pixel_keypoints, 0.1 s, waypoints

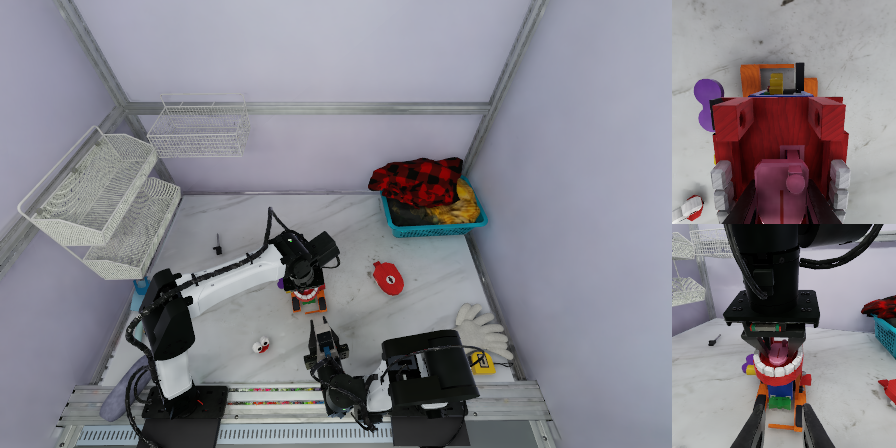R -43 245 716, -27 -76 60, 96 -22 16, 26. L -87 162 819, -4 36 93, 98 -15 10, 31. Camera 883, 1 -62 -79

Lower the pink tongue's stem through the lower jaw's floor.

R496725498473652495494643499 L466574501476585500461589502
